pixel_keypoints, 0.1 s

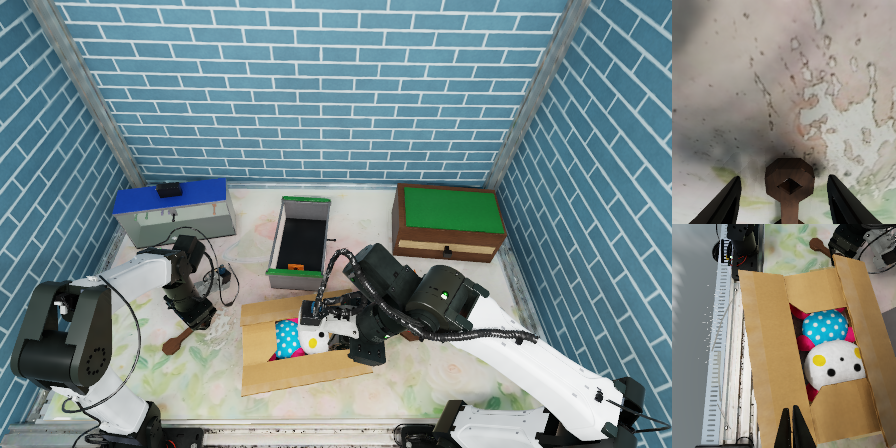R -2 206 628, -59 52 62, 0 -77 64, 0. L -341 231 908, -2 63 77, 77 50 -39, 60. Camera 875, 2 -64 -77

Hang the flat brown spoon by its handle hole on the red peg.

R545642500499689500499671500 L348609502373661498352629502
